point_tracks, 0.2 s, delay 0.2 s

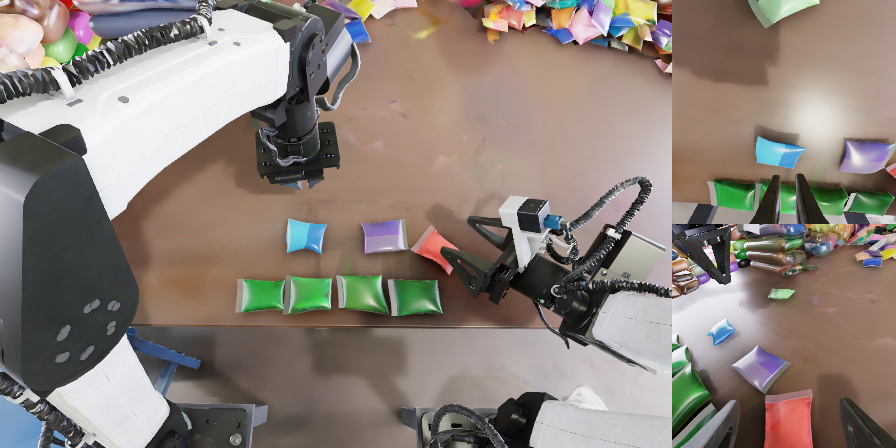R 186 20 537, -73 -47 50, 68 -59 44, 71. L -47 -63 535, 2 38 92, 99 -13 3, 11. Camera 565, 0 -42 -91
0: (545.0, 282.4, 0.476)
1: (445.4, 256.8, 0.517)
2: (478.2, 219.7, 0.556)
10: (293.7, 130.6, 0.424)
11: (314.6, 180.0, 0.536)
12: (293.3, 182.7, 0.535)

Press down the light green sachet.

0: (548.9, 264.4, 0.447)
1: (443.8, 248.1, 0.511)
2: (480.3, 228.0, 0.561)
10: (289.7, 112.7, 0.455)
11: (307.0, 163.4, 0.567)
12: (289.7, 172.2, 0.559)
